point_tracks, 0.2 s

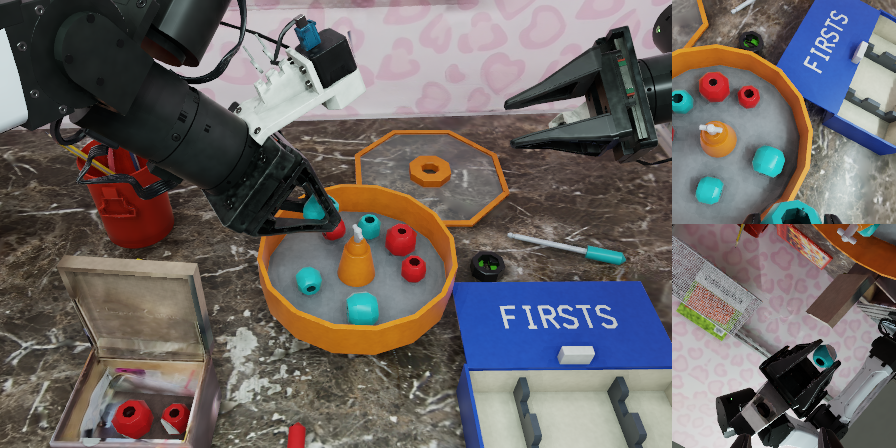R 166 -90 501, -96 19 18, 17 98 -14, 32. L -18 -13 468, 67 39 63, 44 48 -76, 28. Camera 543, 0 -71 -70
0: (675.6, 87.6, 0.479)
1: (520.8, 91.7, 0.505)
2: (533.8, 149.2, 0.498)
10: (190.7, 135.6, 0.392)
11: (326.5, 221.8, 0.449)
12: (302.1, 194.5, 0.486)

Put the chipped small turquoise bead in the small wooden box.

0: (675.6, 87.5, 0.480)
1: (520.8, 91.7, 0.505)
2: (533.8, 149.1, 0.498)
10: (97.8, 183.3, 0.357)
11: (236.5, 284.5, 0.423)
12: (227.1, 254.1, 0.449)
